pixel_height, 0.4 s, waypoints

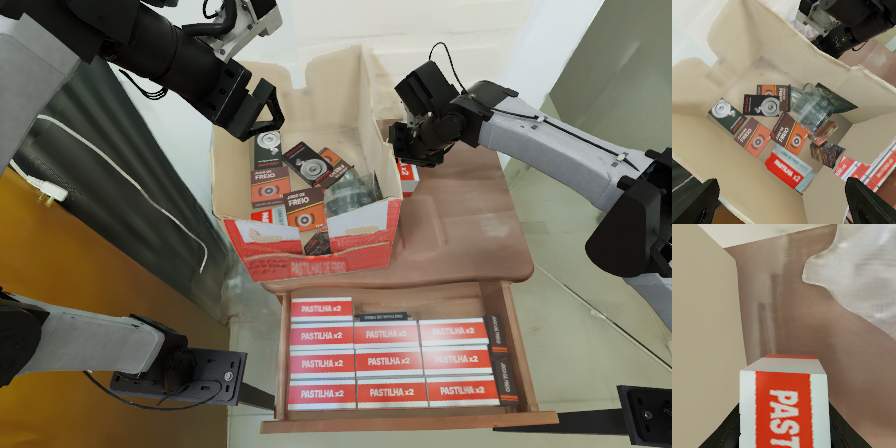R 105 601 490, -30 87 39, 95 31 5, 49. L -120 335 364, 39 83 39, 72 -1 -70, 92. Camera 649, -3 87 48, 100 4 0

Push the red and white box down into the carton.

R410152081499500499481 L252103314500500500500
